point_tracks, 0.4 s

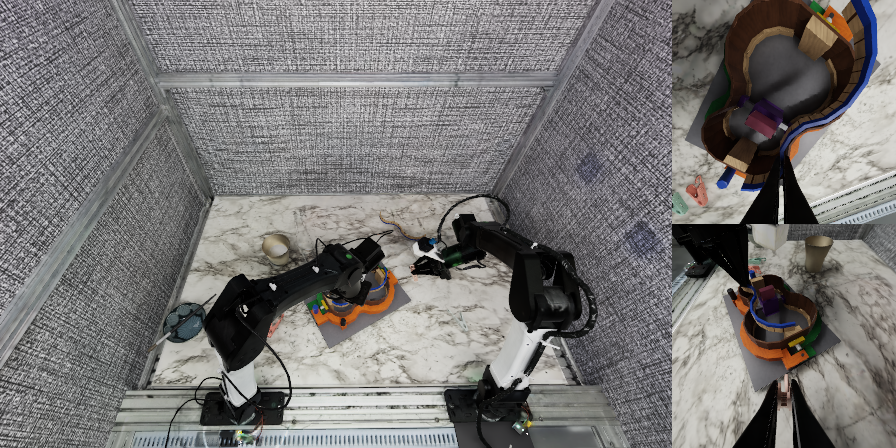R 236 135 893, -81 39 43, -2 -76 65, 12. L 45 203 845, 12 49 86, 90 32 -31, 3. Camera 880, 0 -64 -77
0: (454.9, 255.6, 0.841)
1: (416.3, 274.1, 0.882)
2: (414.2, 264.9, 0.903)
10: (348.3, 282.6, 0.741)
11: (355.5, 297.9, 0.841)
12: (348.2, 294.7, 0.848)

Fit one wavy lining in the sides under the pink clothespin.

0: (454.5, 256.3, 0.849)
1: (414.9, 272.0, 0.890)
2: (413.6, 266.2, 0.902)
10: (348.3, 282.6, 0.741)
11: (355.1, 297.7, 0.842)
12: (348.6, 294.9, 0.848)
